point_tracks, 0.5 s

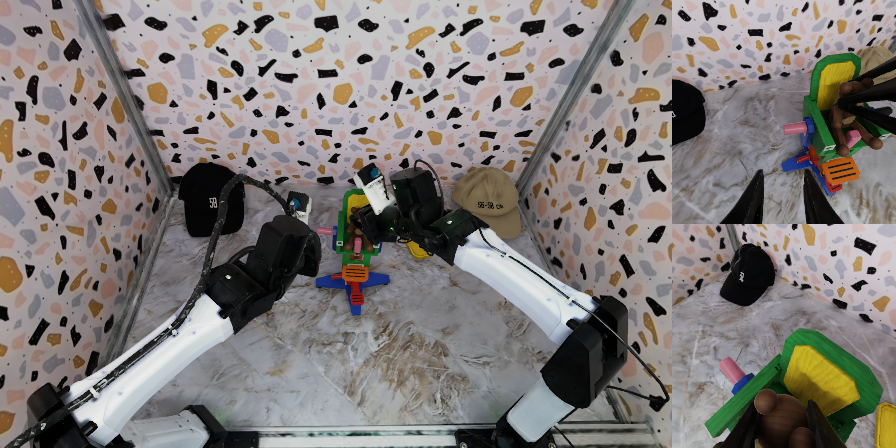R 54 -19 796, -57 -12 82, 75 -48 45, 33. L -61 28 729, 22 -33 92, 97 18 -17, 28. Camera 867, 3 -65 -76
0: (400.1, 221.4, 0.698)
1: (351.9, 221.1, 0.784)
2: (369.7, 209.5, 0.808)
10: (283.8, 264.2, 0.619)
11: (316.6, 240.3, 0.725)
12: (293.7, 235.7, 0.733)

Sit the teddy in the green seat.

0: (400.1, 225.9, 0.702)
1: (353.4, 220.6, 0.788)
2: (366.9, 211.6, 0.806)
10: (283.8, 264.2, 0.619)
11: (316.7, 240.3, 0.725)
12: (293.7, 235.7, 0.733)
